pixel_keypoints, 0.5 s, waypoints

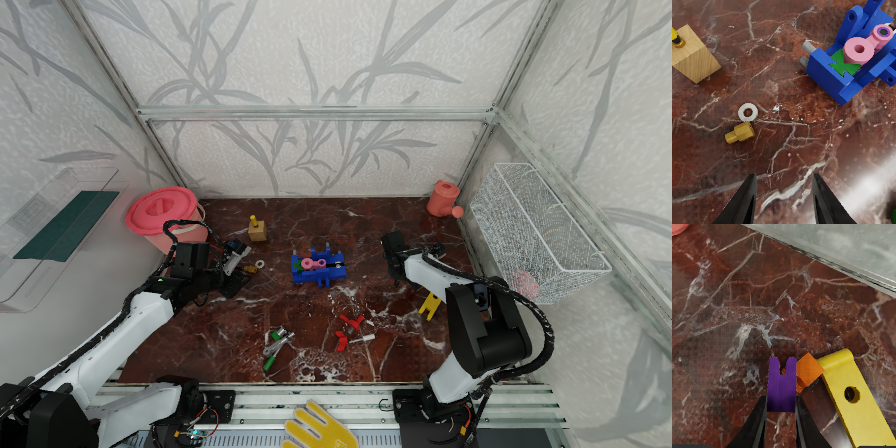R 277 154 818, 61 18 77, 49 68 -55, 21. L -270 148 747, 37 5 93, 83 44 -36, 36. Camera 797, 0 -64 -77

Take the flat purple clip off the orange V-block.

R552562545565560536571571545 L375585500416584498401567502
